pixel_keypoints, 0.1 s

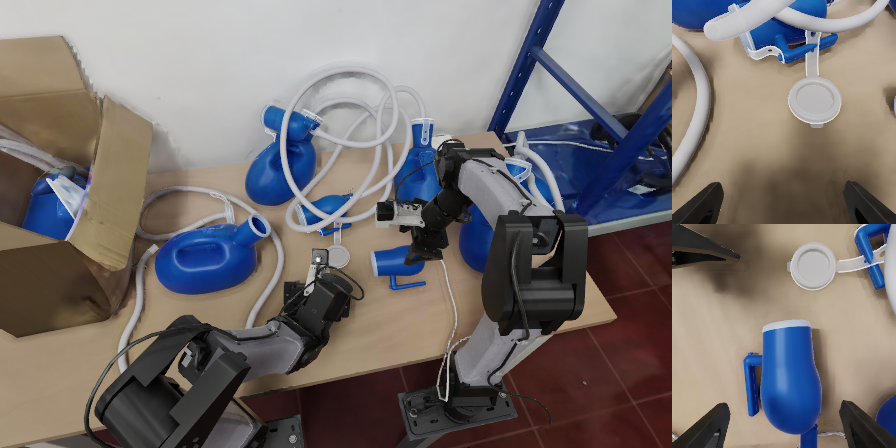R 150 42 817, -41 55 72, -1 -79 61, 81. L -38 134 834, 1 -29 96, 100 6 1, 86. Camera 793, 0 -60 -80

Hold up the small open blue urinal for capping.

R598490524565564522560510516 L479631492505586488459584491
